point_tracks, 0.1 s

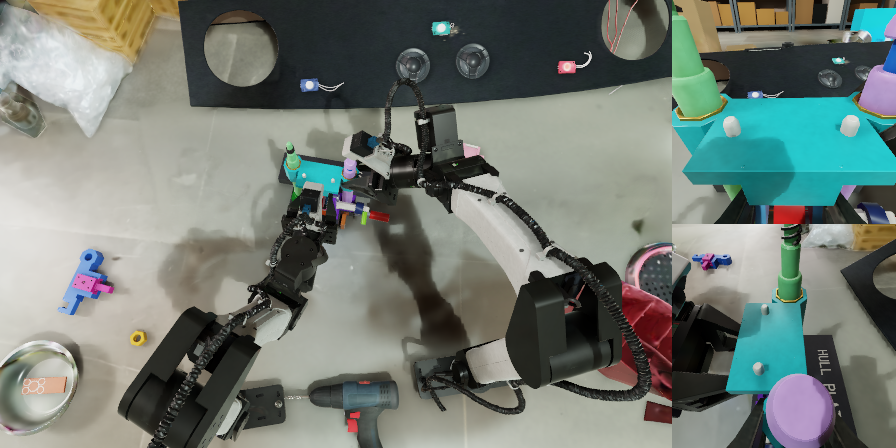R 26 -91 711, -85 -1 52, 19 -94 30, 35. L -34 -60 742, 18 -87 45, 98 18 -5, 44. Camera 829, 0 -31 -95
0: (411.0, 171.7, 0.648)
1: (347.3, 189.0, 0.703)
2: (352.6, 162.8, 0.720)
10: (305.4, 248.9, 0.687)
11: (334.7, 196.4, 0.740)
12: (302.8, 190.7, 0.743)

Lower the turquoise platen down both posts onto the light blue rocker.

0: (411.1, 171.9, 0.656)
1: (349.9, 181.1, 0.716)
2: (351.9, 171.8, 0.723)
10: (305.3, 249.0, 0.687)
11: (323.6, 194.5, 0.741)
12: (313.6, 192.7, 0.742)
